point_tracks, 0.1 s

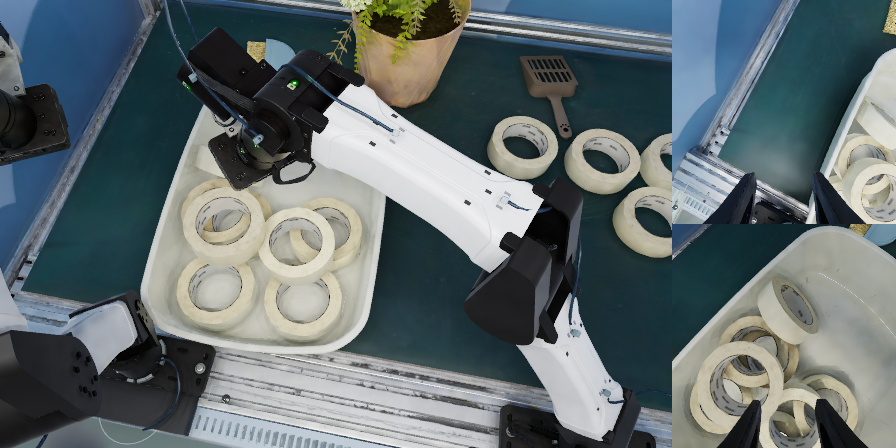R -114 -85 658, -30 6 95, 82 -50 29, 38. L -355 -105 607, -14 0 99, 95 -28 14, 42. Camera 746, 0 -47 -88
0: (265.0, 139.5, 0.543)
1: (230.6, 169.6, 0.649)
2: (268.4, 149.3, 0.666)
10: (-9.4, 116.7, 0.488)
11: (70.1, 131.7, 0.611)
12: (17.6, 144.6, 0.603)

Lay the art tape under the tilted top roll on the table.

0: (253.2, 150.0, 0.555)
1: (222.8, 177.4, 0.662)
2: (260.5, 156.5, 0.677)
10: (-9.4, 116.9, 0.488)
11: (70.2, 131.8, 0.611)
12: (17.7, 144.7, 0.603)
